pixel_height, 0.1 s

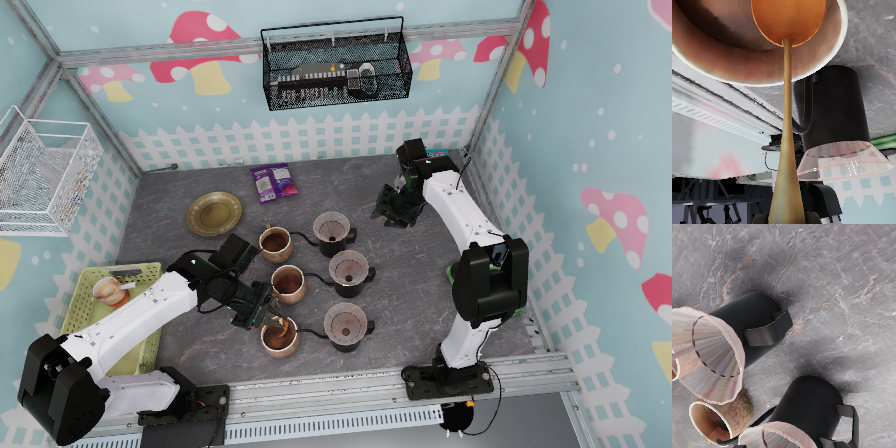R 99 752 508, -42 89 15, 85 45 -29, 39. L -139 782 259, 62 76 -19, 38 -9 92, 16. Camera 933, -2 84 55, 100 2 0

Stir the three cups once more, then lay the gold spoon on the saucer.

R381219180500500500501 L278326149494500500484
